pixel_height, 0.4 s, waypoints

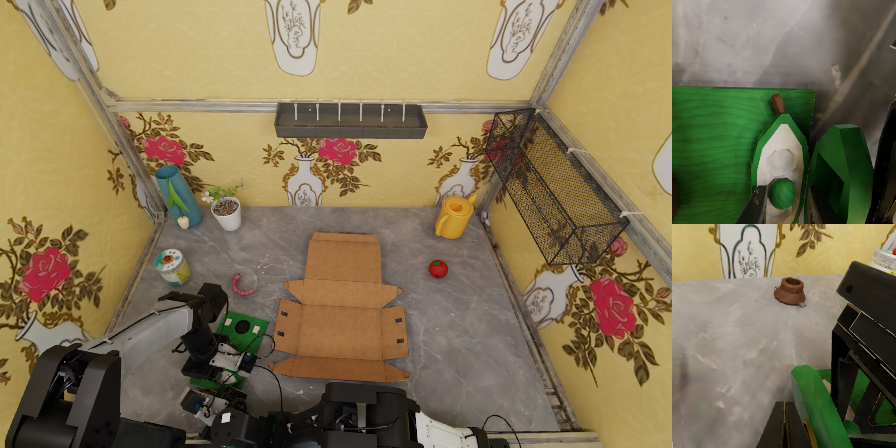R -293 801 186, -82 30 48, 45 -17 88, 0. L -274 813 235, 6 97 -22, -20 -21 -96, 24. Camera 845, 1 75 66, 100 -1 0

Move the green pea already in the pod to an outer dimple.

L219371028502498499484
